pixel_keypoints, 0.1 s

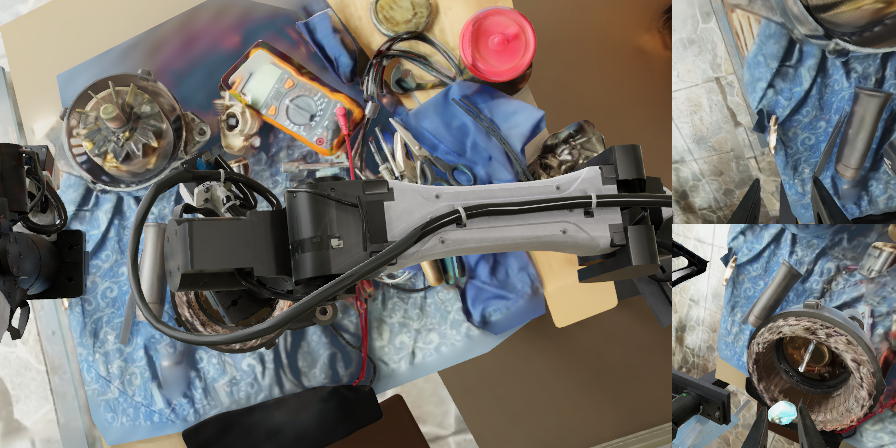R -101 55 881, -39 19 90, 77 -47 44, 19. L -291 45 944, -1 7 100, 100 -3 1, 34. Camera 1036, 0 -17 -99

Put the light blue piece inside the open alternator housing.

R422564547378600547399581539 L185573533251581529197581529
